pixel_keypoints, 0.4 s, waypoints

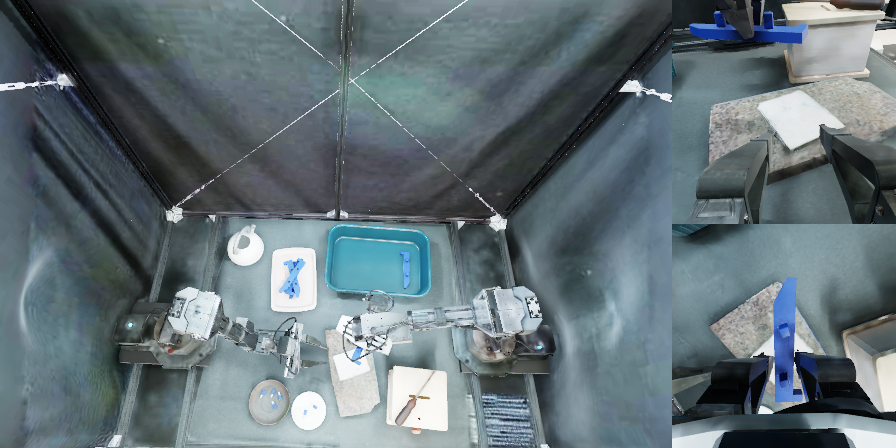R 73 340 1092, 1 44 90, 90 39 -20, 19. L -35 387 1134, 97 22 11, -15 89 -44, 34. Camera 1258, 2 -45 -89

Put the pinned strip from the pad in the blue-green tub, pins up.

R528664493521674491528678495 L448684499487713498490680501
